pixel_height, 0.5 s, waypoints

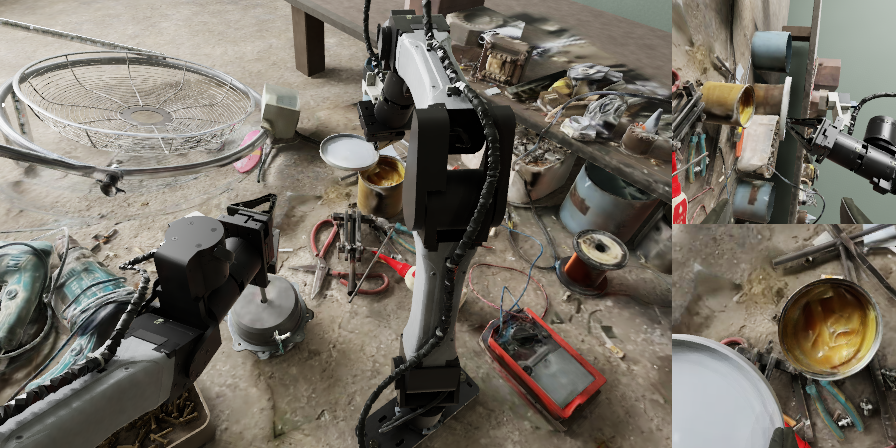R 77 490 635, -16 94 29, 96 8 28, 1. L -94 454 420, 32 19 93, 2 -98 19, 59. Camera 702, 0 74 67, 100 0 0

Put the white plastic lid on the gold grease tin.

R356144206496473506499 L287197230503514503495
